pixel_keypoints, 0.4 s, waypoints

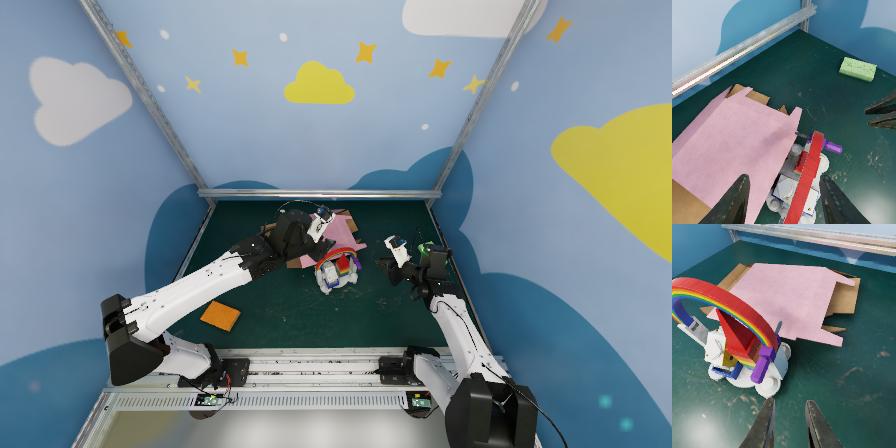R 154 128 714, -64 -18 75, 74 -41 53, 20. L -28 42 644, 55 -12 83, 73 55 -40, 50. Camera 800, 2 -63 -78

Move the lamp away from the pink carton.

R581571504543569479548554493 L454535544494546499482517521
